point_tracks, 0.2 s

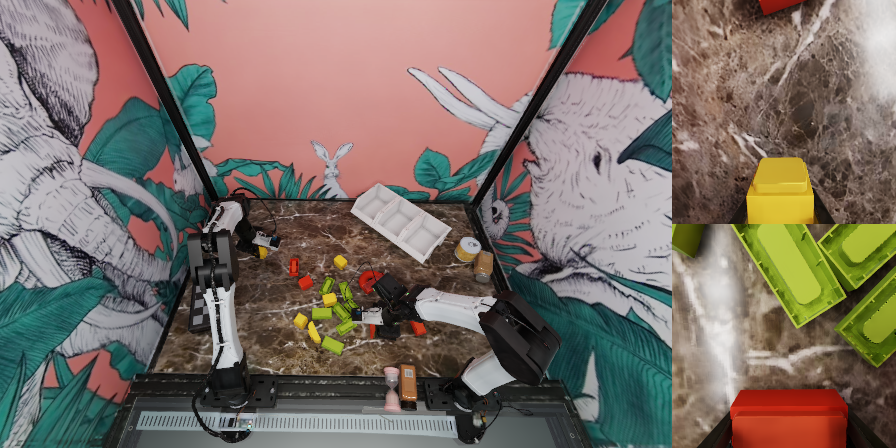R 127 328 866, -33 59 74, 3 -78 63, 62. L -286 103 1009, 18 65 74, -23 75 -61, 31. Camera 894, 1 -63 -77
0: (394.3, 314.1, 0.777)
1: (376.8, 340.4, 0.840)
2: (375.2, 314.1, 0.892)
10: (245.4, 231.3, 0.921)
11: (256.2, 257.4, 0.994)
12: (261.7, 246.3, 1.025)

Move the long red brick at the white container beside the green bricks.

0: (393.7, 315.0, 0.775)
1: (375.6, 334.9, 0.850)
2: (374.7, 321.8, 0.876)
10: (245.9, 232.8, 0.928)
11: (259.7, 255.9, 1.007)
12: (262.1, 251.6, 1.019)
